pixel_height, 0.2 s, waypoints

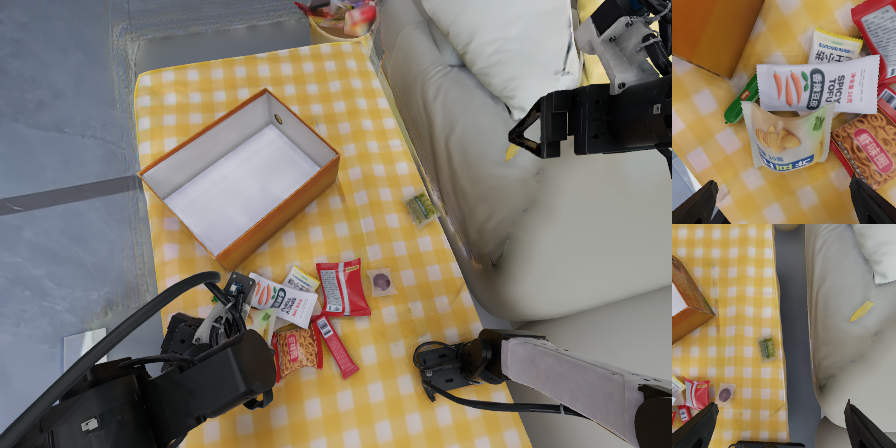R 295 303 242, -11 88 46, 98 3 18, 92. L -105 512 7, 11 92 38, 94 3 -35, 92. Camera 612, 9 93 35, 100 -9 0

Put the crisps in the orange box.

L238335083499500501500
